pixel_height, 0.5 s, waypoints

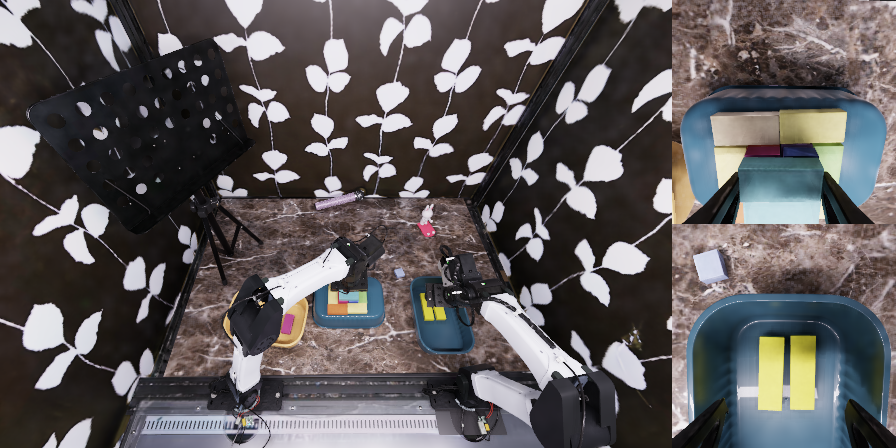R 339 804 351, -3 93 36, 100 3 1, 85. L 50 784 378, 1 98 20, 100 -1 0, 61. Camera 899, 1 78 62, 100 -2 0

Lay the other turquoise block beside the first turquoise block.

R440297094 L348286114500500500514
